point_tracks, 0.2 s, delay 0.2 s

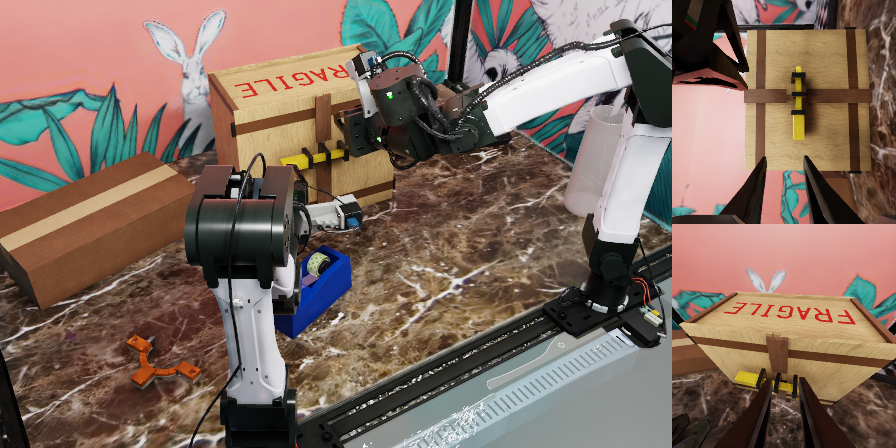R 18 -168 1114, -53 -29 80, 83 -34 43, 29. L -68 -64 1090, 8 -62 78, 0 78 63, 40. Camera 797, 0 -78 -62
0: (391.9, 132.4, 1.018)
1: (334.1, 123.1, 1.103)
2: (359.8, 114.5, 1.124)
10: (281.0, 231.8, 0.997)
11: (292.8, 198.5, 1.109)
12: (291.3, 167.2, 1.072)

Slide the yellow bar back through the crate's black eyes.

0: (387.9, 131.4, 1.016)
1: (328.2, 123.3, 1.098)
2: (353.9, 114.4, 1.122)
10: (276.6, 231.4, 0.998)
11: (286.1, 199.2, 1.111)
12: (284.4, 167.5, 1.074)
